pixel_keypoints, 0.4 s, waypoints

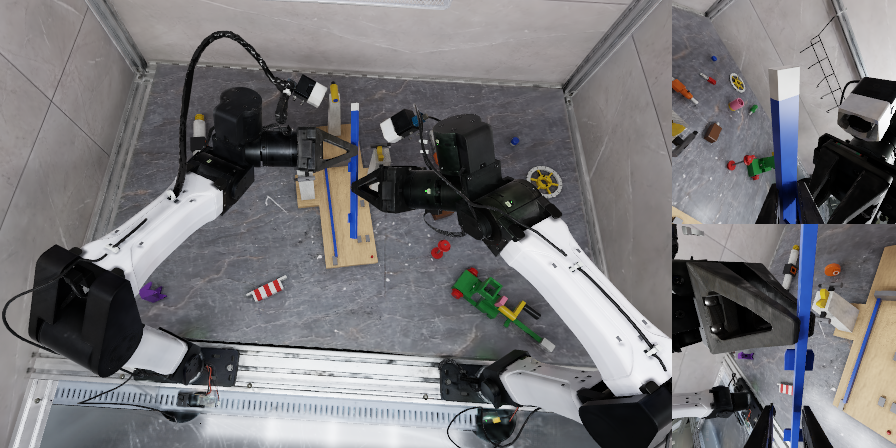R 45 -61 622, -79 -10 61, 61 -12 78, 21. L 21 -122 633, 98 -2 18, 18 14 -97, 12. Camera 829, 1 -34 -94

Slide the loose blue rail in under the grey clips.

R589450523518445527530444519 L440390500513391509511392491
